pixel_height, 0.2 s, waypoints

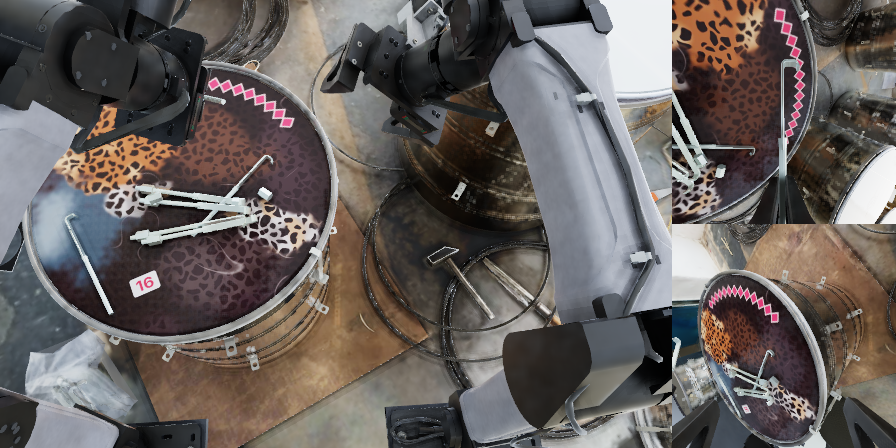R 36 455 334, -56 79 24, 78 60 -17, 92. L -151 426 323, 5 86 51, 25 -50 83, 6. Camera 1038, 1 93 37, 100 -1 0

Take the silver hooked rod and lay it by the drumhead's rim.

R286081573484509539500 L222070633533512461494
